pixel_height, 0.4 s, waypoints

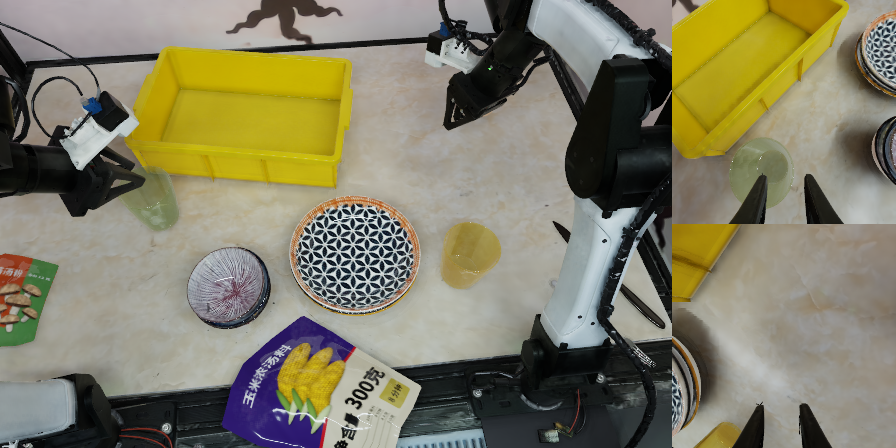R 197 588 546, -32 95 4, 75 23 63, 25. L -288 541 401, 53 71 47, 60 8 -79, 25. Camera 715, 0 86 51, 100 0 0

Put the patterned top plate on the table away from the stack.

R416200106451494523501 L129173175500500500501
